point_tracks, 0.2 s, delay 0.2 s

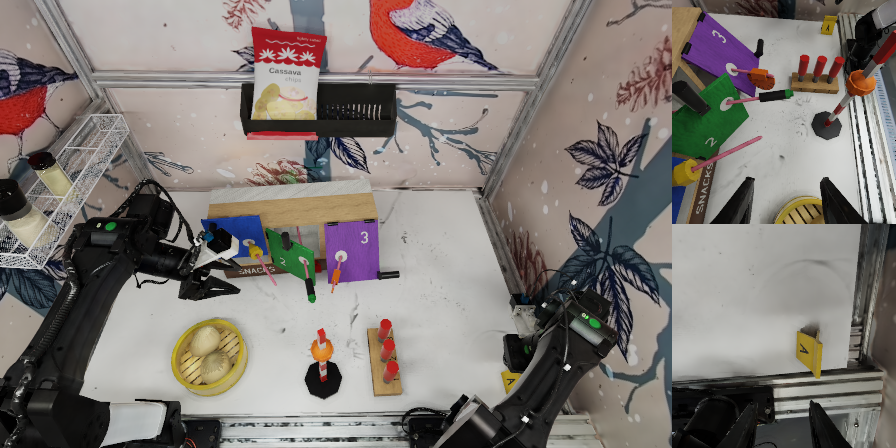R 374 282 716, 5 52 86, 100 0 -6, 35. L -200 107 679, 77 33 55, 12 77 -63, 45. Camera 883, 2 -63 -77
0: (544.4, 348.8, 0.614)
1: (503.7, 360.6, 0.718)
2: (531.1, 361.2, 0.715)
10: (170.6, 262.5, 0.614)
11: (232.8, 293.7, 0.659)
12: (234.9, 265.1, 0.700)

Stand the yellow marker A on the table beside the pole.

0: (571.6, 359.2, 0.610)
1: (523.8, 368.0, 0.714)
2: (550.0, 368.1, 0.715)
10: (170.7, 262.5, 0.614)
11: (232.8, 293.9, 0.658)
12: (235.0, 264.9, 0.700)
